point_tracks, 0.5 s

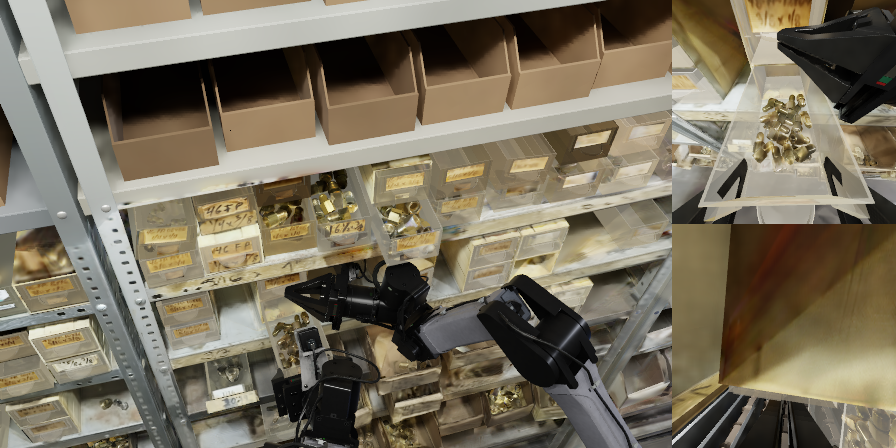R -73 115 1085, -99 -15 -1, -11 63 77, 5. L -49 237 1070, -27 -33 90, 95 -22 21, 83. Camera 979, 0 -67 -74
0: (363.2, 303.2, 1.087)
1: (293.0, 288.4, 1.076)
2: (292.2, 296.6, 1.095)
10: (325.1, 409.6, 0.961)
11: (335.9, 358.9, 1.080)
12: (276.2, 375.4, 1.059)

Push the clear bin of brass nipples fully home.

0: (358.6, 307.2, 1.087)
1: (287.9, 294.7, 1.078)
2: (287.5, 302.3, 1.094)
10: (332.9, 415.1, 0.945)
11: (330.6, 358.9, 1.059)
12: (278.3, 380.3, 1.034)
